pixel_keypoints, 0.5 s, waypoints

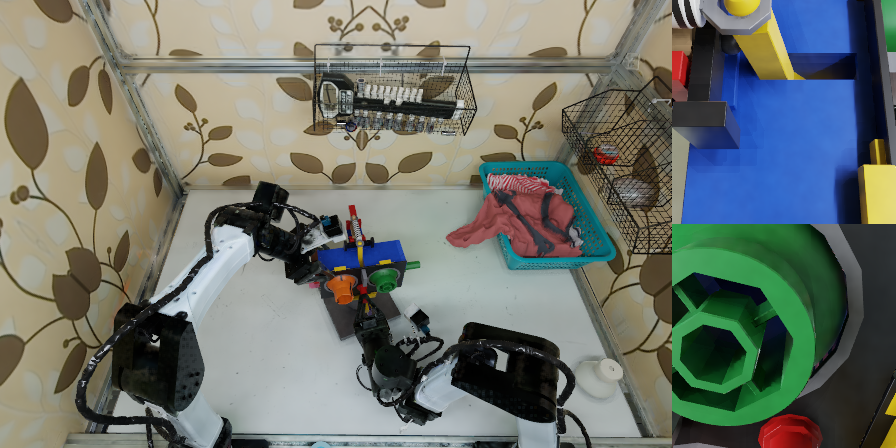R 65 167 842, -17 -76 62, 23 58 78, 15. L -20 82 826, 71 35 62, 16 77 -62, 65. Camera 893, -2 -63 -78

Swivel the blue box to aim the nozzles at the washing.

R542694502531610511527617494 L446530500494581503488534498
